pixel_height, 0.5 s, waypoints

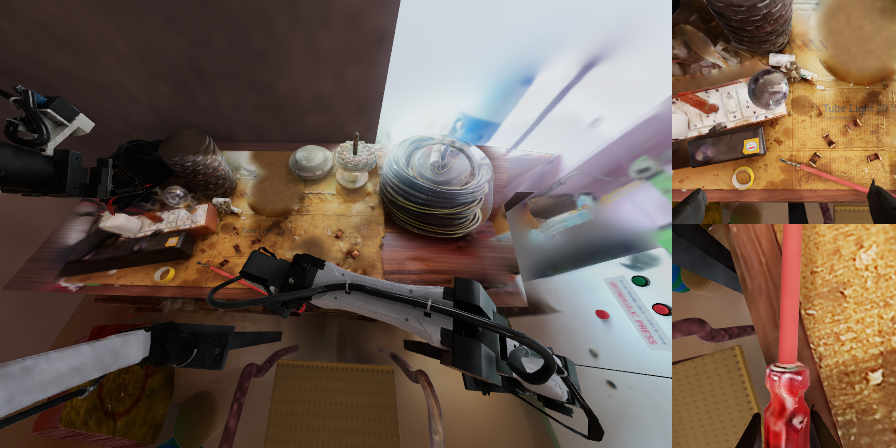R -167 539 76, -43 90 -4, 34 20 92, 26. L -429 260 234, 1 89 46, 100 0 -4, 92. Camera 559, -2 87 49, 100 3 0

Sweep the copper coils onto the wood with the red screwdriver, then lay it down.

R272285012465558513474 L111187298
